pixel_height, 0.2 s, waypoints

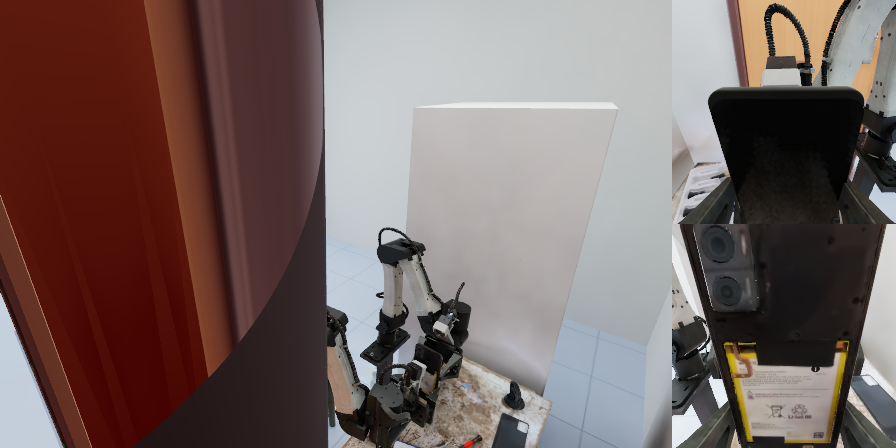R 223 692 669, 66 0 75, 75 3 -66, 72. L 233 653 680, -67 0 -75, -75 0 67, 71. Camera 874, 0 36 93, 100 0 0

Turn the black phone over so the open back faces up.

R423384182500500500459 L428369218502499501459
